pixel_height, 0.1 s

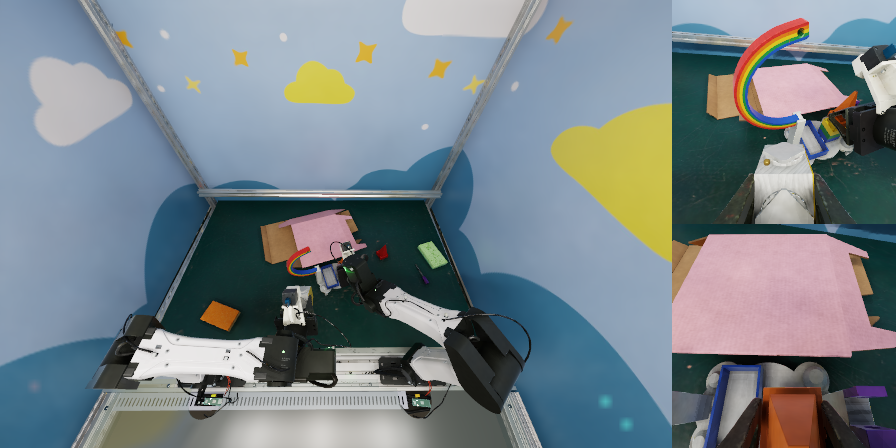R 43 694 370, -28 60 75, 93 0 36, 38. L -86 591 206, 2 35 94, 100 -9 1, 38. Camera 800, 1 78 63, 100 -2 0

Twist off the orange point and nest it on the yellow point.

R343266097501500502494 L299298210505500511462
